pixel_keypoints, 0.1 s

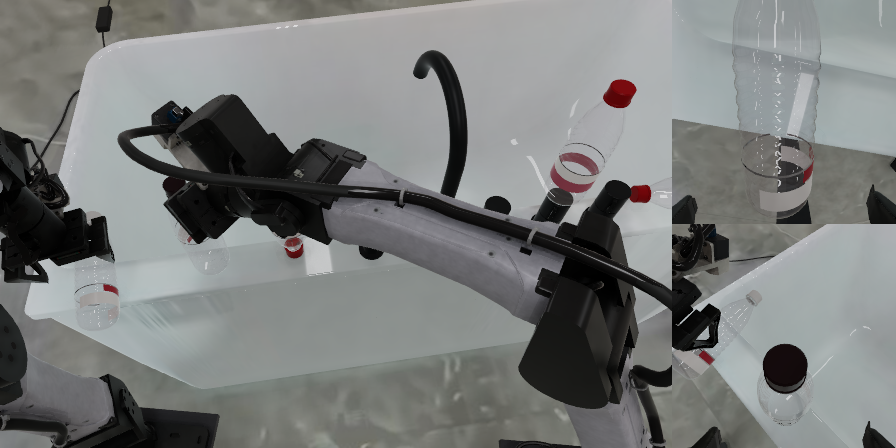R -177 -42 614, -62 -6 79, 61 -67 43, 74. L -389 63 710, 2 50 86, 94 -30 15, 92. Camera 1285, -4 -56 -83

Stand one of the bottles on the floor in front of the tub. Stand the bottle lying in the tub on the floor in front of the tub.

R406453502338486503388420500 L197503500280545500204579500
